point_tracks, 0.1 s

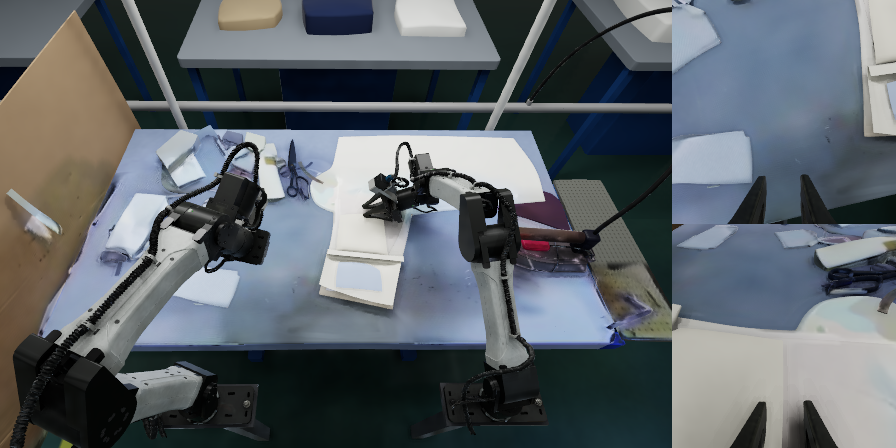R 87 -38 998, -91 26 31, -5 -82 56, 26. L -177 51 755, 6 19 98, 97 21 -10, 24. Camera 825, 1 -56 -83
0: (408.8, 198.1, 0.961)
1: (367.9, 217.0, 0.985)
2: (366.3, 203.9, 1.011)
10: (233.5, 239.9, 0.638)
11: (262.8, 250.4, 0.753)
12: (243.3, 245.8, 0.758)

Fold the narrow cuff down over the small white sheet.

0: (407.8, 199.9, 0.965)
1: (367.3, 219.3, 0.988)
2: (365.7, 206.1, 1.015)
10: (233.3, 239.8, 0.637)
11: (263.0, 250.6, 0.752)
12: (243.4, 246.1, 0.757)
